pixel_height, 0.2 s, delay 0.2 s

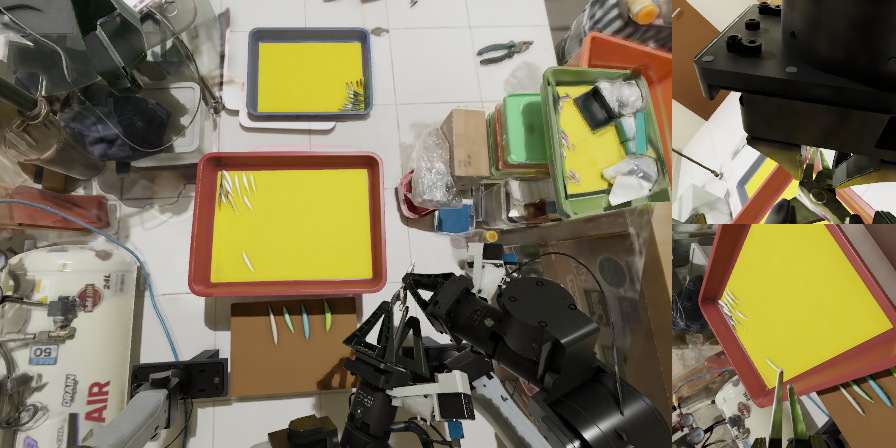R 134 456 -14, -56 70 44, 50 71 -50, 22. L 105 427 -60, 36 15 92, 64 68 -36, 77. Camera 912, 3 98 17, 100 -3 0

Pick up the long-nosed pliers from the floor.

R412283455499500500494 L398316471500502504487
